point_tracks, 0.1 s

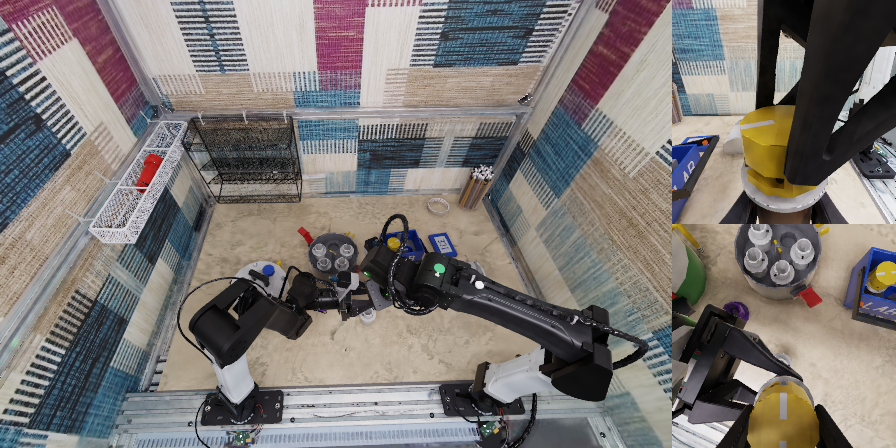R 103 156 716, -20 19 96, 91 -33 26, 42. L 100 188 759, 100 -6 -4, 2 78 -62, 36. Camera 882, -1 -63 -78
0: (398.0, 288.7, 0.601)
1: (367.0, 292.7, 0.708)
2: (389.1, 282.9, 0.724)
10: (328.6, 298.5, 0.764)
11: (375.8, 306.6, 0.741)
12: (373.6, 286.5, 0.776)

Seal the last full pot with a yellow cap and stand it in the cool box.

0: (396.1, 288.1, 0.602)
1: (369.0, 290.6, 0.712)
2: (386.1, 283.5, 0.723)
10: (328.3, 298.3, 0.764)
11: (375.1, 303.3, 0.747)
12: (373.3, 288.3, 0.773)
